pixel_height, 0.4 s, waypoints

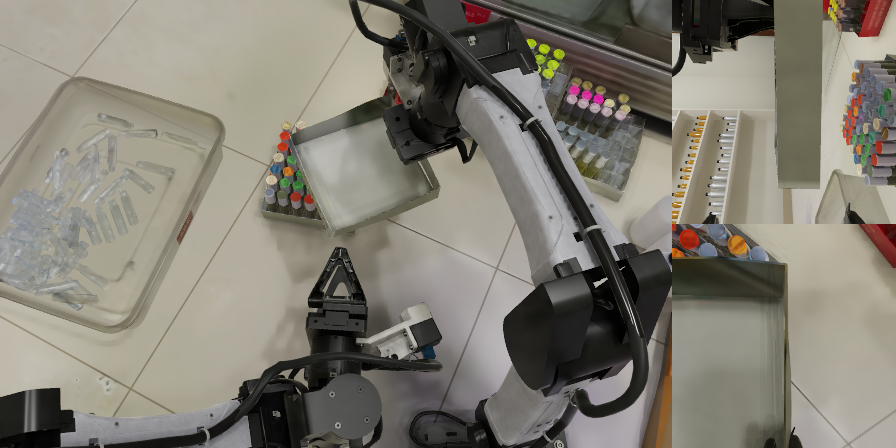R 104 648 389, -9 97 22, 92 0 38, 4. L 8 641 219, 7 5 100, 3 100 -5, 56. Camera 845, 0 92 39, 100 0 0

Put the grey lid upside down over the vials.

R414145198500500499497 L334269194499498503501
